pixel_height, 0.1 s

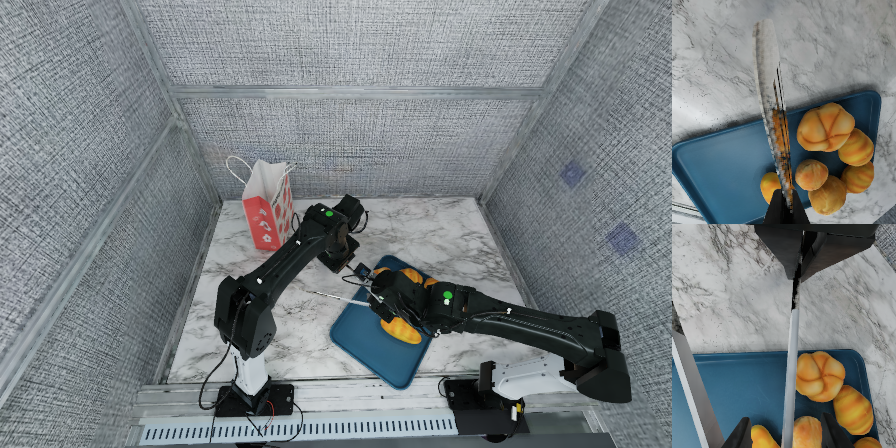R 109 665 332, -33 72 61, 62 -33 71, 39. L 27 684 424, 18 97 18, 68 -25 69, 5. Camera 881, 1 77 64, 100 -1 0

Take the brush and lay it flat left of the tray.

R387285252502503505501 L329264192497501505495
